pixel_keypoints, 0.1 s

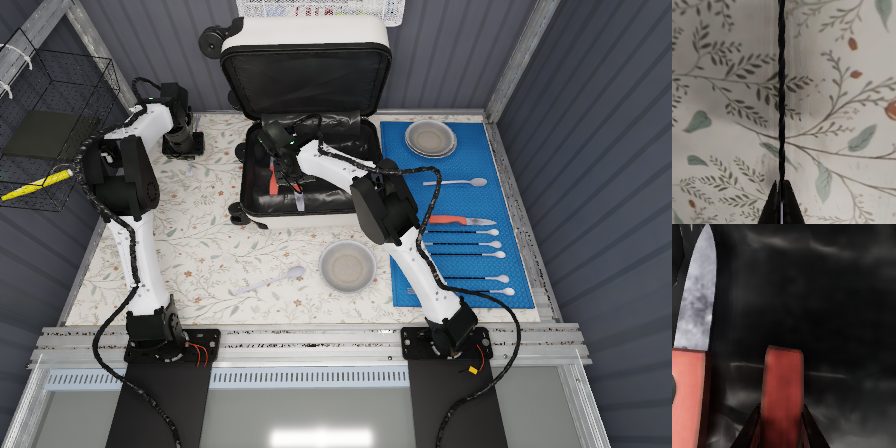R -116 -137 1000, -9 3 100, 98 -14 10, 24. L -416 -192 1018, -16 24 96, 99 -2 17, 3. Camera 827, 1 -52 -86

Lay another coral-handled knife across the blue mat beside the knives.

R458407476456420480463419478 L345371500358400499354400500
